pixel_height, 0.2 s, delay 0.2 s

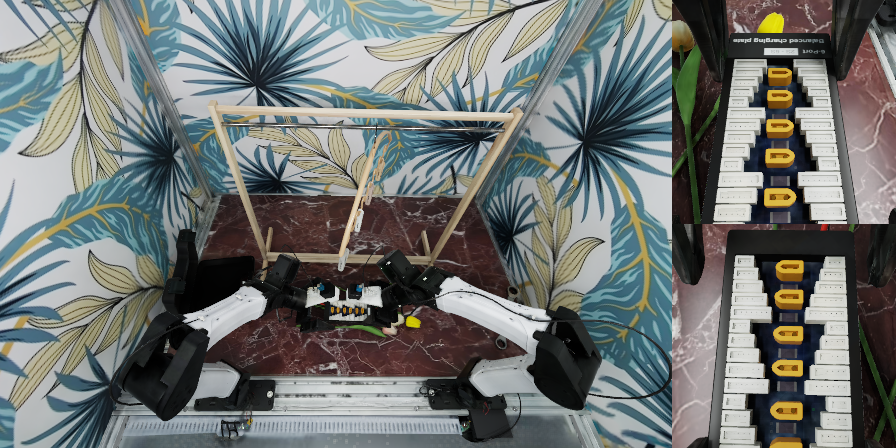R 98 759 295, -56 83 1, 2 1 100, 68. L 0 766 297, 83 55 -6, -6 -3 -100, 92. Camera 879, 2 78 62, 100 -2 0

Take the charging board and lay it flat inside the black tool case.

R366310121500500500490 L331310109500499501501
